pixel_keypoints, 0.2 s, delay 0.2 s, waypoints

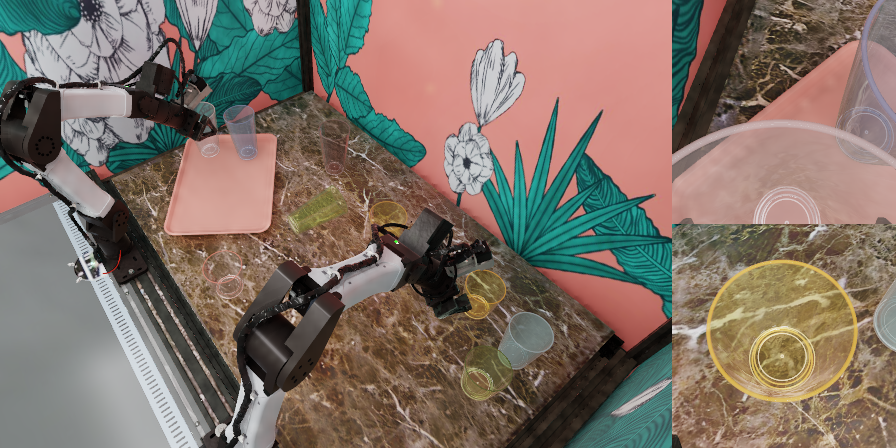R 242 127 876, 69 35 63, 18 76 -62, 91. L -358 -265 1183, 42 3 91, 79 48 -38, 79. Camera 873, 0 -63 -78

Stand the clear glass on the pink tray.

R586568500610559502631633497 L336343511380368513360350507
